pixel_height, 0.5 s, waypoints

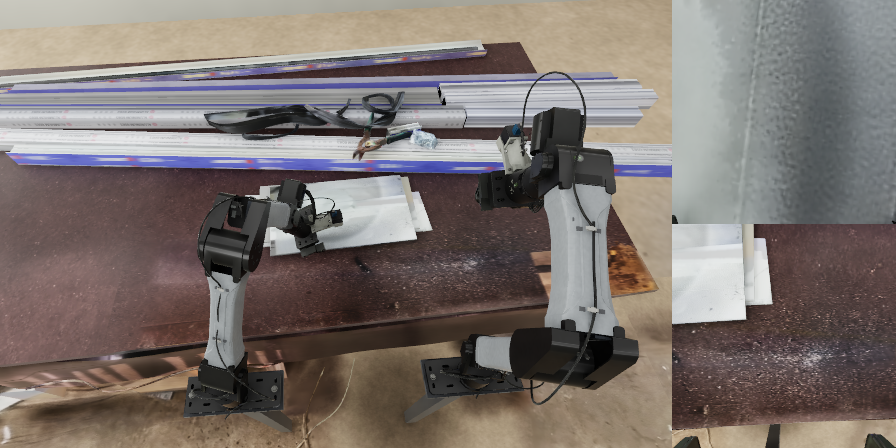R 312 601 446, -3 88 48, 100 0 6, 76. L -65 947 560, 42 87 25, 23 16 -96, 91. Camera 970, -1 84 53, 100 1 0

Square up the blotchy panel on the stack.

R498195369500500500501 L318231031504499500501
